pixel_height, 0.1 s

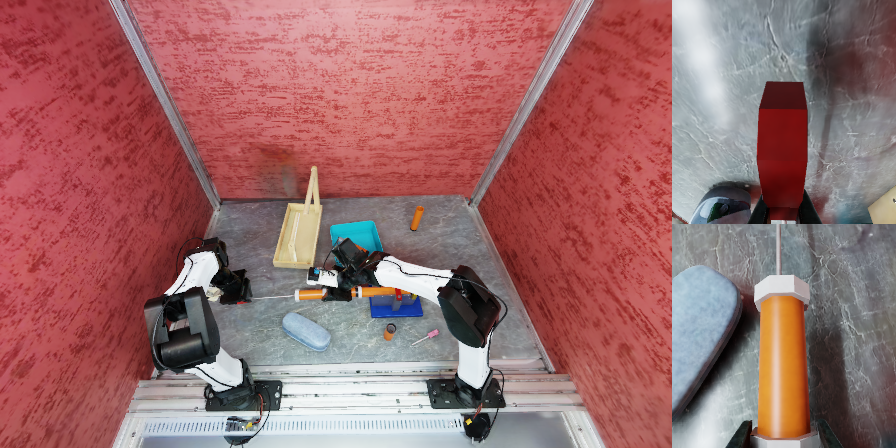R -36 804 383, -62 78 -2, -3 0 100, 36. L -284 817 374, 29 96 1, -3 0 100, 14. Camera 888, 0 77 64, 100 0 0

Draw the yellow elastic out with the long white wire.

R325292085501501500464 L243297070499504502486
